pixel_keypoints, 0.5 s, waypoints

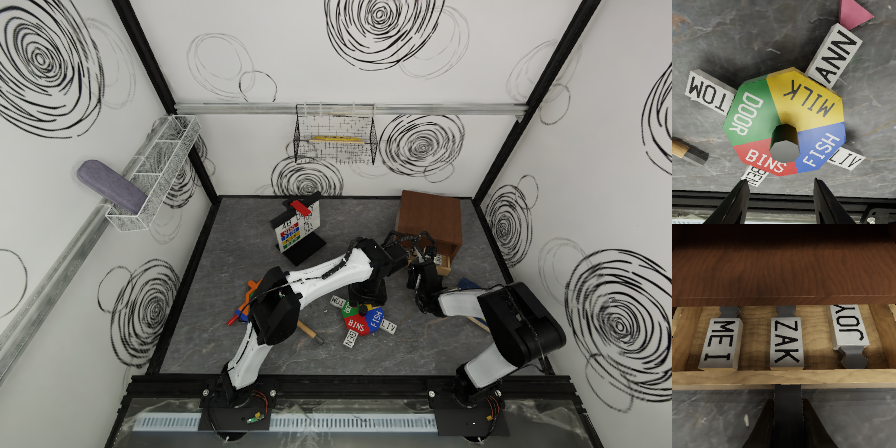R 296 168 981, 18 -19 96, 97 18 -15, 16. L 82 233 825, -2 65 76, 100 -1 3, 49. Camera 894, 1 -64 -77

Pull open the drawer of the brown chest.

R591617434580607444588610445 L532587494541616496514618496
